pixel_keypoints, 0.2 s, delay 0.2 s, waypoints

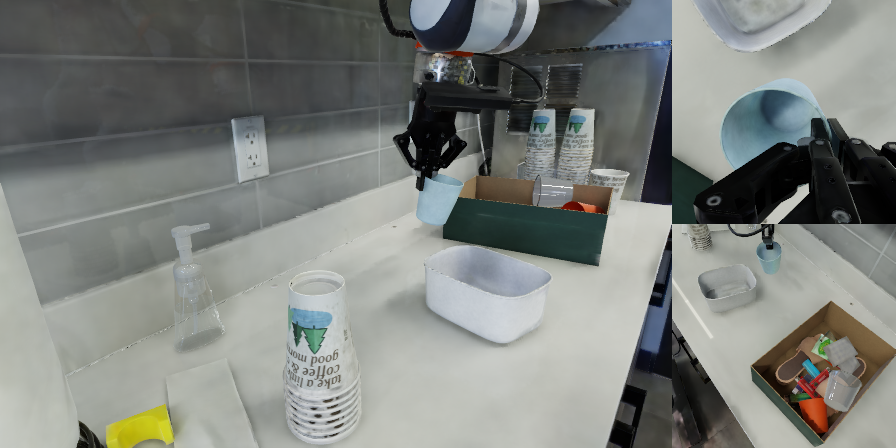R 158 -74 744, -7 92 39, -98 1 -19, 4. Camera 373, -4 -95 -32

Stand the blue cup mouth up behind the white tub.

R544371475553473466542474470
